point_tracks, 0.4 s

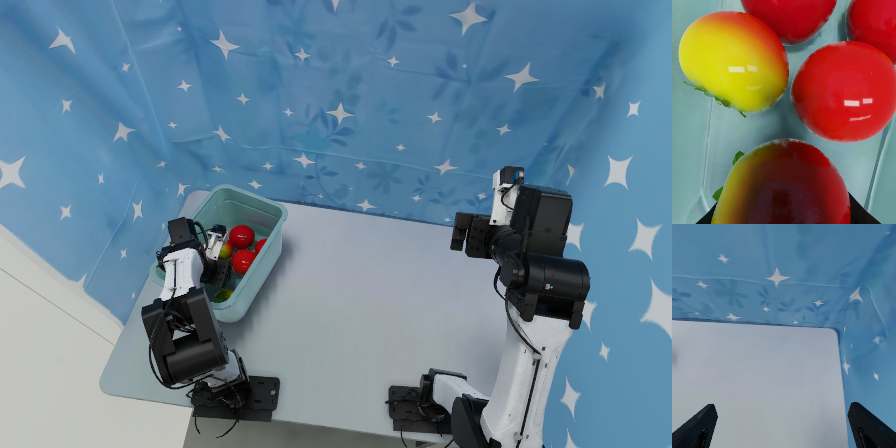R 269 3 681, 7 -26 96, 99 10 -4, 94. L -313 133 1000, 4 26 96, 97 21 -10, 56. Camera 971, 3 -57 -82
0: (510.3, 246.9, 0.565)
1: (453.2, 222.9, 0.683)
2: (517.1, 229.0, 0.678)
10: (200.5, 267.1, 0.884)
11: (231.6, 277.2, 0.996)
12: (204.8, 271.0, 1.004)

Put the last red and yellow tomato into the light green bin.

0: (510.3, 247.0, 0.565)
1: (453.0, 222.9, 0.683)
2: (517.1, 229.0, 0.678)
10: (201.3, 270.5, 0.918)
11: (224.3, 276.9, 1.034)
12: (210.3, 273.4, 1.036)
